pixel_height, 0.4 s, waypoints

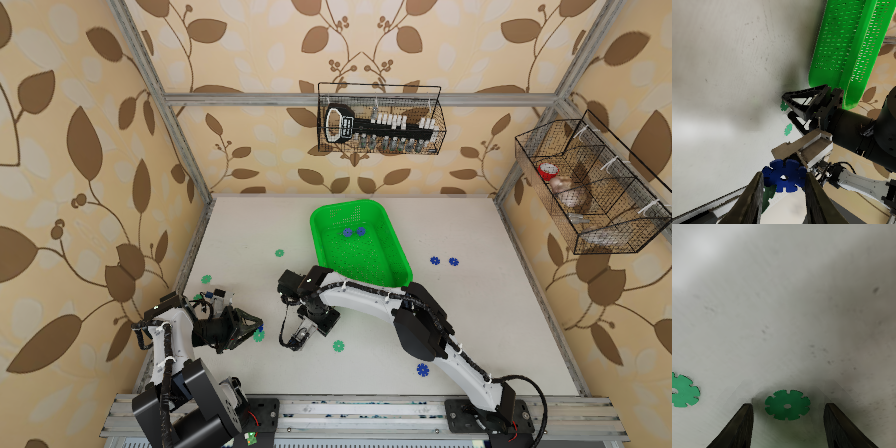R -48 865 337, 1 100 1, -80 0 60, 50. L -205 756 291, 71 62 34, 52 -79 33, 31. Camera 882, 0 77 64, 100 0 0

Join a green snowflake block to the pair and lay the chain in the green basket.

R321325010499499501501 L256326126500500500489
